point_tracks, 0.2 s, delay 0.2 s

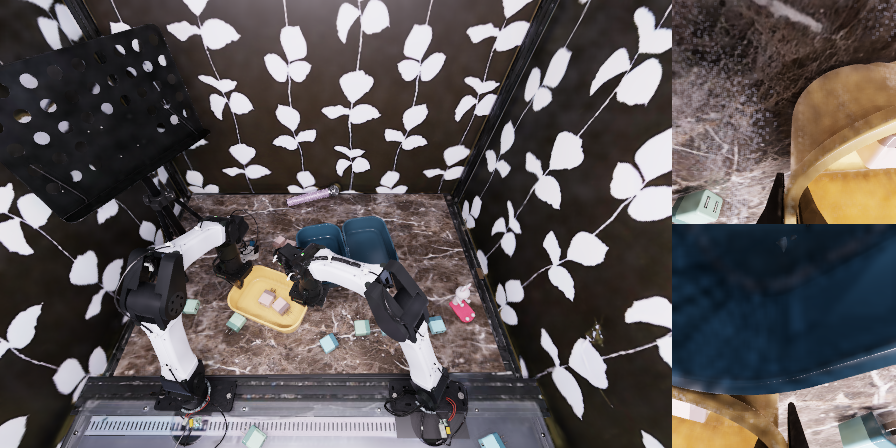R -84 249 865, -10 68 73, 95 29 -13, 9. L -312 195 907, -1 77 64, 92 25 -30, 8. Camera 875, 0 -64 -77
0: (309.9, 284.5, 0.778)
1: (304.2, 303.6, 0.867)
2: (312.9, 306.6, 0.863)
10: (230.3, 258.9, 0.830)
11: (242.5, 286.1, 0.902)
12: (235.4, 283.4, 0.911)

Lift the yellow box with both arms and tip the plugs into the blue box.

0: (310.2, 280.3, 0.752)
1: (305.6, 300.2, 0.842)
2: (311.9, 302.4, 0.839)
10: (228.0, 253.8, 0.805)
11: (240.0, 281.7, 0.878)
12: (234.8, 279.7, 0.884)
